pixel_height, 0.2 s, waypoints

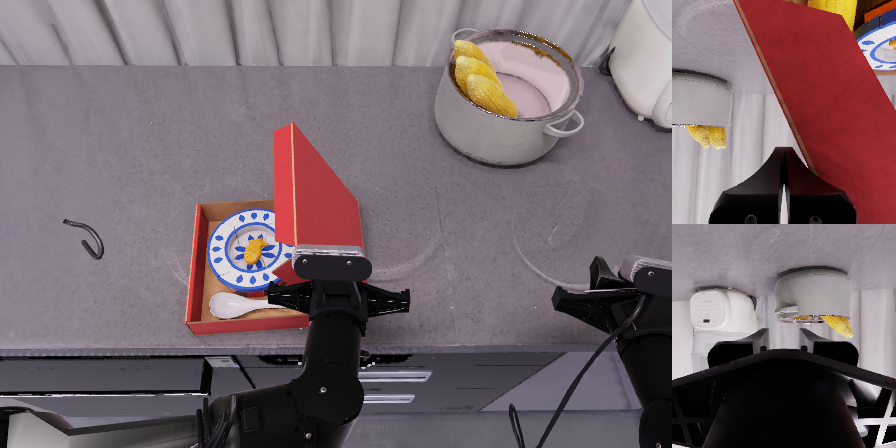R 338 511 246, 18 41 90, -98 -1 20, 27. L 10 536 274, 7 43 90, -100 2 7, 0. Camera 711, 0 85 52, 100 0 0

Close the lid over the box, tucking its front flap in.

R612271200 L346263167499503502500
